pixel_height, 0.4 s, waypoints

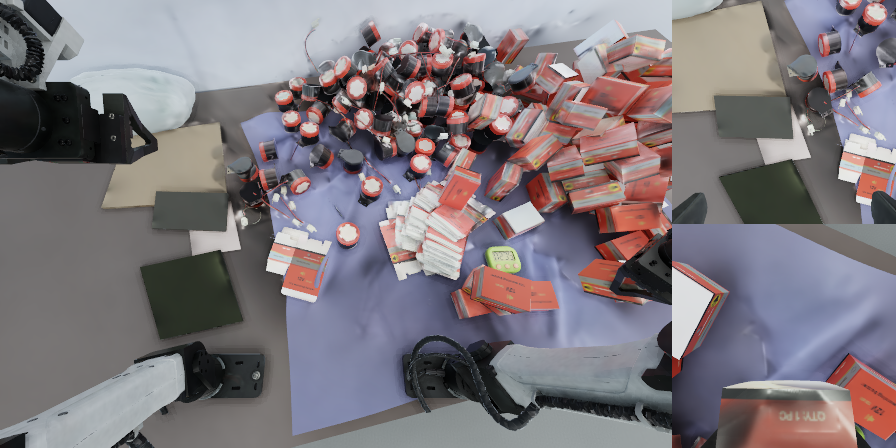R 498 432 93, 12 99 -12, -83 3 -55, 53. L -277 244 220, 0 87 50, 100 0 0, 94. Camera 561, 0 91 41, 100 0 0

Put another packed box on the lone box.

R627276149538503521495 L109143317
